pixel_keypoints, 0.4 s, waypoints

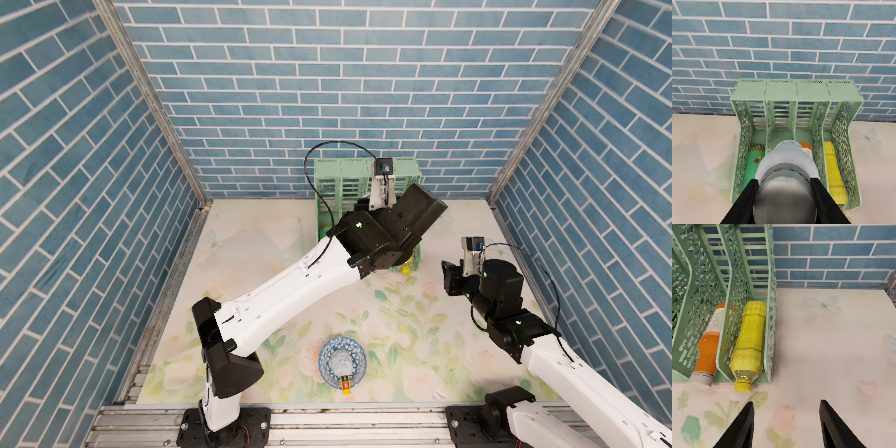R 305 104 723, -8 -39 92, 100 -5 6, 46. L 79 -48 595, -6 -47 88, 100 -5 4, 37. Camera 800, 1 -64 -77

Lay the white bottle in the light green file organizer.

R654610468609576476636570482 L549507495546465496528467497
